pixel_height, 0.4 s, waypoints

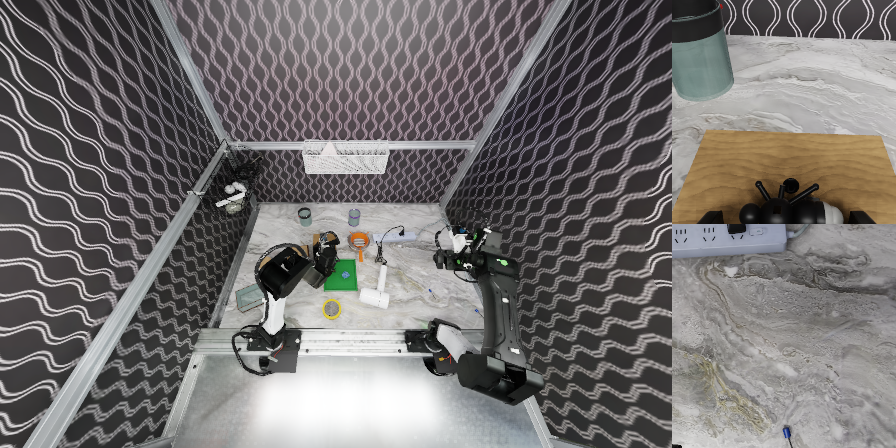R 412 659 364, 1 82 57, 100 0 -1, 93. L -66 825 538, -8 30 95, 100 0 8, 58. Camera 887, -1 78 63, 100 1 0

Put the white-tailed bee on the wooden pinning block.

R448258228500500500501 L324243061499502500501
